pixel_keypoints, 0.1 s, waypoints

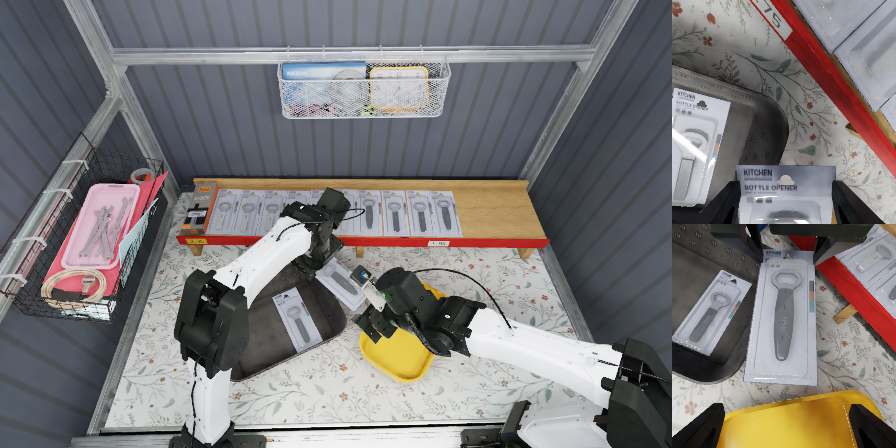R 80 168 816, -40 0 92, 65 -70 28, 89. L -43 89 912, 0 36 93, 69 -68 26, 67. Camera 902, -1 -62 -78

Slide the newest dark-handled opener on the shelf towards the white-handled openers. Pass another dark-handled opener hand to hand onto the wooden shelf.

R567629499519635499553578497 L483528486496532487475565493
